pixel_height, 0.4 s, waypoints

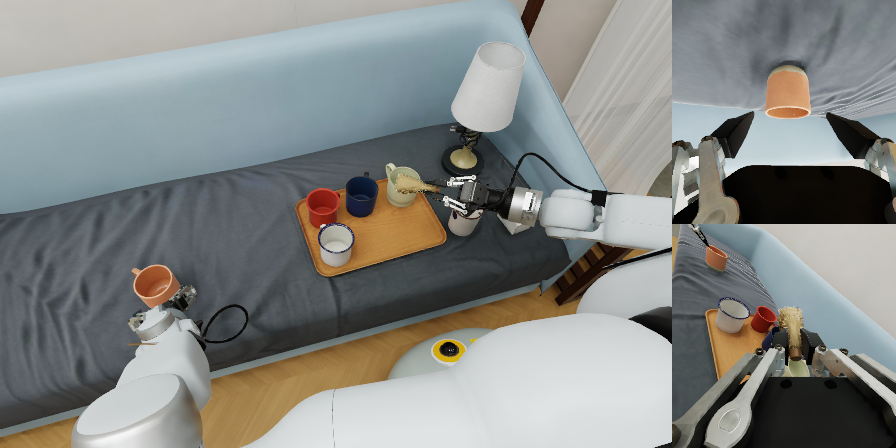R 204 744 589, -88 23 42, 24 -55 80, 19. L -395 866 367, -44 68 59, -81 -1 -59, 97. Camera 974, 0 84 55, 100 0 0

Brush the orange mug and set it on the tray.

R425188230500500500481 L161297091499506499501
